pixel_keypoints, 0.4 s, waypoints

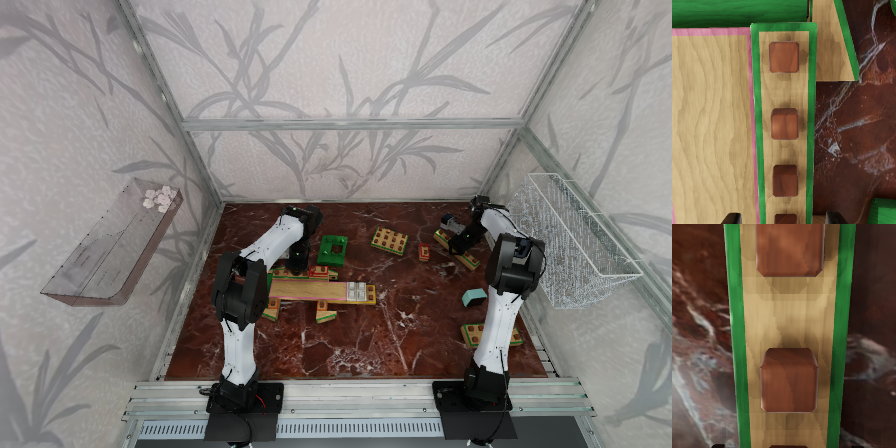R 460 94 1043, -8 53 85, 83 -44 35, 56. L -131 145 901, -18 63 76, 5 -76 65, 37. Camera 886, -1 -64 -77

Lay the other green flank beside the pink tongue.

R634514504614544506625532502 L463535500462557497459575504
